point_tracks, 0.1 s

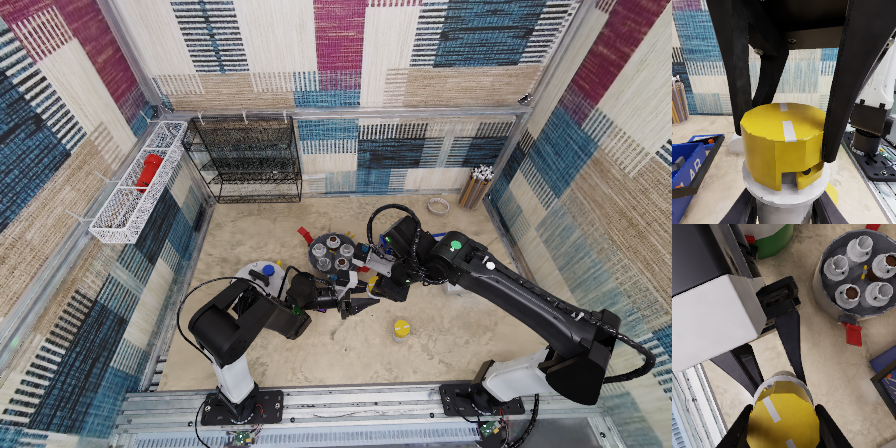R 104 150 720, -44 42 80, 38 -72 58, 42. L 98 183 761, 100 -8 -3, 5 78 -63, 36. Camera 882, -1 -63 -78
0: (409.2, 270.9, 0.624)
1: (374.3, 295.8, 0.701)
2: (381.7, 274.6, 0.738)
10: (327.6, 297.7, 0.765)
11: (374.9, 304.4, 0.744)
12: (372.1, 284.5, 0.779)

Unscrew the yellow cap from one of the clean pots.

0: (408.2, 266.3, 0.635)
1: (377.5, 295.9, 0.706)
2: (377.3, 278.4, 0.735)
10: (327.3, 297.8, 0.766)
11: (374.0, 302.7, 0.749)
12: (372.3, 287.8, 0.775)
